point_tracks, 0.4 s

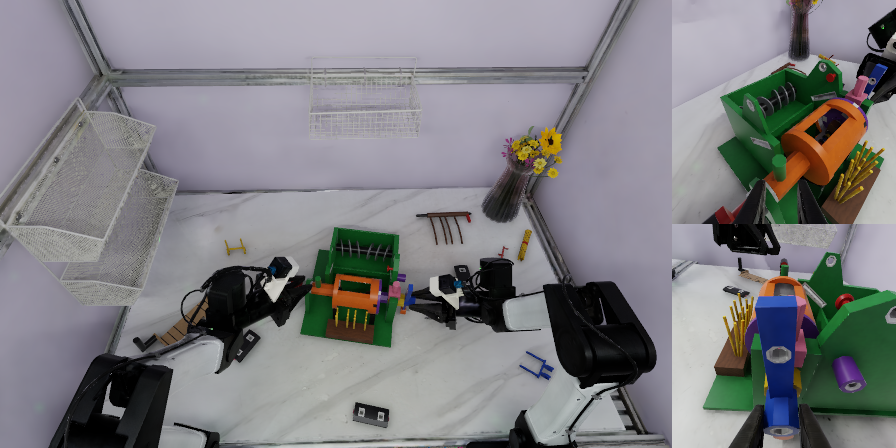R 181 176 885, -95 1 30, 16 -84 53, 22. L -72 131 841, 76 -29 58, 61 63 -48, 23. Camera 878, 0 -64 -77
0: (470.9, 303.9, 0.849)
1: (414.7, 310.0, 0.874)
2: (415.6, 292.8, 0.896)
10: (254.0, 307.1, 0.771)
11: (308.6, 291.4, 0.830)
12: (297.3, 277.4, 0.851)

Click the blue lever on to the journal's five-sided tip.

0: (469.9, 309.7, 0.844)
1: (413.9, 306.7, 0.883)
2: (414.7, 297.8, 0.886)
10: (254.0, 307.1, 0.771)
11: (308.7, 291.5, 0.830)
12: (297.3, 277.3, 0.851)
